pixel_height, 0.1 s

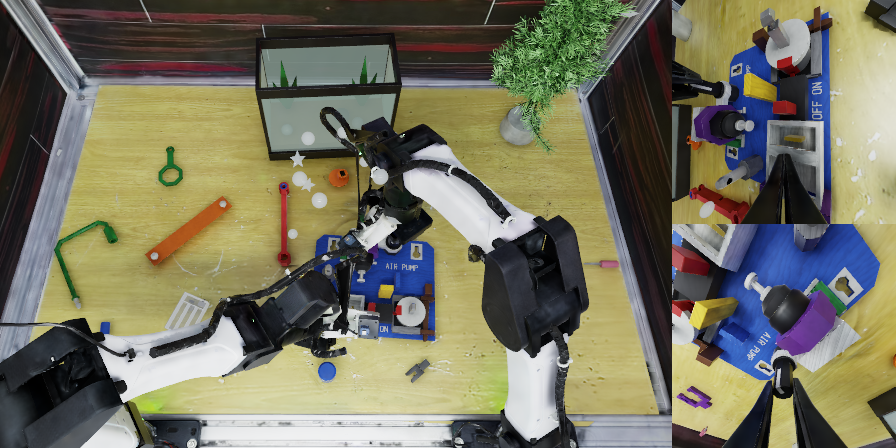R 115 783 340, 4 100 -6, -58 7 81, 21. L 14 811 211, 53 76 37, -5 47 -88, 0. Camera 857, 1 91 42, 100 -1 0

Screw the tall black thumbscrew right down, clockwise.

R395234075500500500497 L329318025493501509500
